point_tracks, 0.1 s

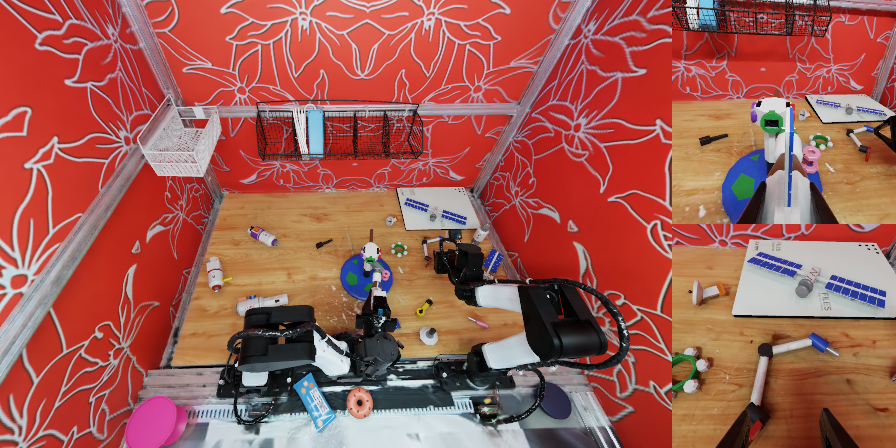R 370 99 944, -2 -34 94, 100 -4 1, 48. L 111 195 751, 12 -75 66, 99 7 -9, 28. Camera 863, 1 -64 -77
0: (457.4, 269.8, 0.831)
1: (432.5, 252.8, 0.944)
2: (452.1, 252.1, 0.944)
10: (375.2, 338.9, 0.672)
11: (384.8, 295.4, 0.749)
12: (367.4, 293.7, 0.753)

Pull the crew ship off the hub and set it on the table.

0: (453.9, 261.3, 0.836)
1: (426.6, 249.6, 0.948)
2: (442.7, 248.1, 0.955)
10: (382.9, 333.6, 0.644)
11: (387.4, 287.7, 0.718)
12: (379.7, 287.5, 0.722)
